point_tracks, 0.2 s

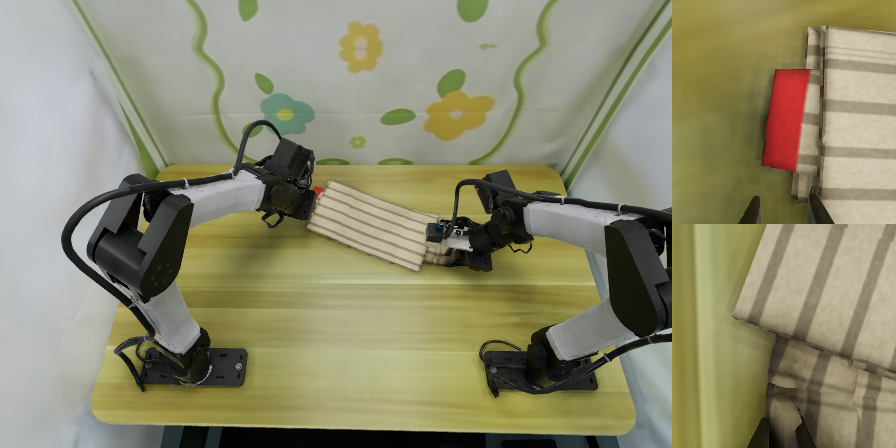R 245 78 896, -44 42 79, 8 -86 50, 12. L -76 -40 945, 23 10 97, 93 25 -25, 23. Camera 837, -2 -51 -86
0: (490.2, 238.2, 0.801)
1: (449.8, 266.8, 0.888)
2: (448.9, 253.4, 0.904)
10: (284.1, 197.9, 0.829)
11: (311.2, 208.9, 0.940)
12: (293.9, 204.2, 0.951)

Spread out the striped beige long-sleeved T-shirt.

0: (490.2, 238.2, 0.801)
1: (449.6, 264.3, 0.891)
2: (449.1, 255.9, 0.901)
10: (285.6, 188.6, 0.840)
11: (313.1, 199.6, 0.950)
12: (297.1, 193.5, 0.961)
